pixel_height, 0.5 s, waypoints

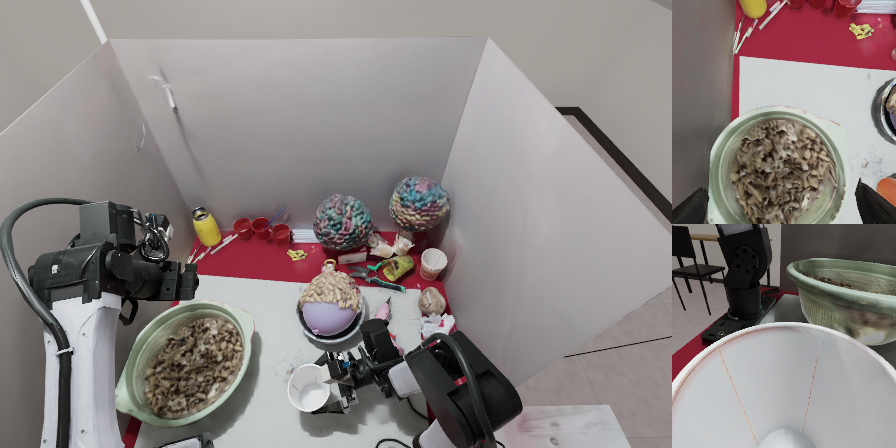R -42 792 197, -95 18 -27, -28 -5 96, 77. L -310 554 325, -2 89 46, 100 2 2, 92. Camera 861, 1 76 65, 100 -1 0

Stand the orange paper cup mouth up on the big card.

R315397064494498500495 L169283307
